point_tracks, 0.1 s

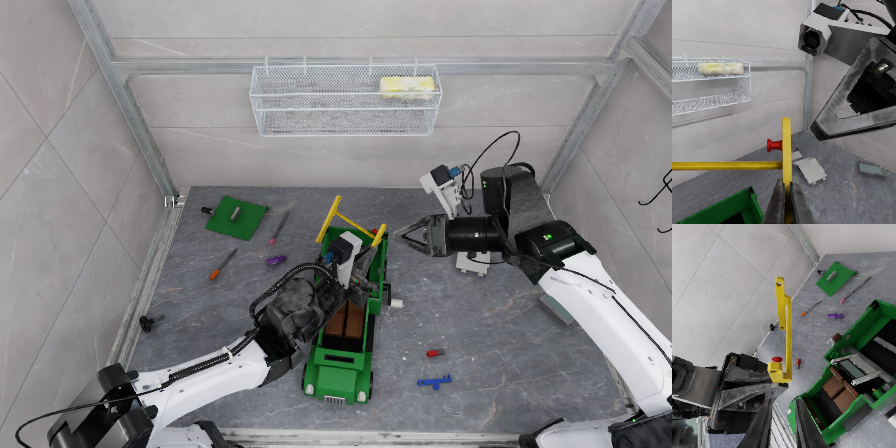R 115 20 684, -87 4 49, 49 -3 87, 18. L 62 48 705, 66 -64 39, 75 50 -43, 6. Camera 899, 0 -63 -78
0: (473.5, 234.1, 0.625)
1: (397.9, 236.3, 0.668)
2: (405.5, 235.1, 0.701)
10: (326.0, 299.0, 0.658)
11: (376.1, 254.8, 0.700)
12: (364.8, 247.1, 0.711)

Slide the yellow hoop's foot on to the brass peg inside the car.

0: (474.4, 230.8, 0.621)
1: (398.2, 231.0, 0.663)
2: (406.1, 229.6, 0.697)
10: (325.9, 298.9, 0.658)
11: (374.7, 253.8, 0.701)
12: (366.0, 247.9, 0.710)
